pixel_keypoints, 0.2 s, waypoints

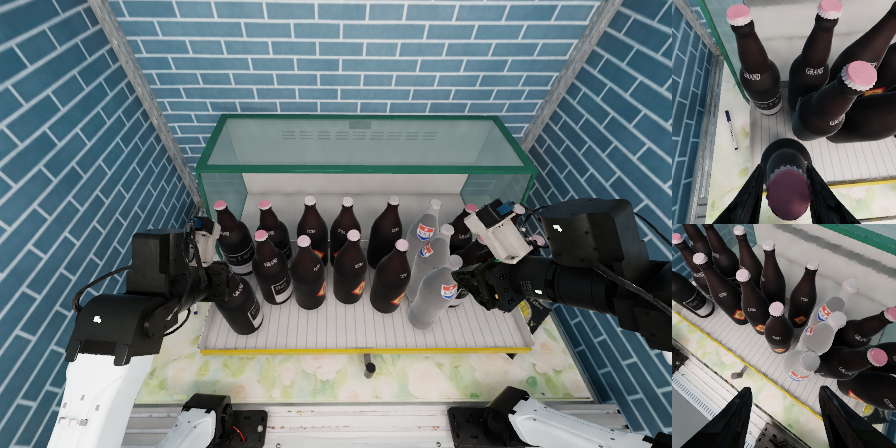R 229 74 481, -40 2 92, 82 -43 37, 59. L -237 94 572, 3 -8 100, 100 6 -3, 37. Camera 798, 1 -65 -76

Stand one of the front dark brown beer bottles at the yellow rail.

R710582500617583498649548502 L351598501390571501380571500
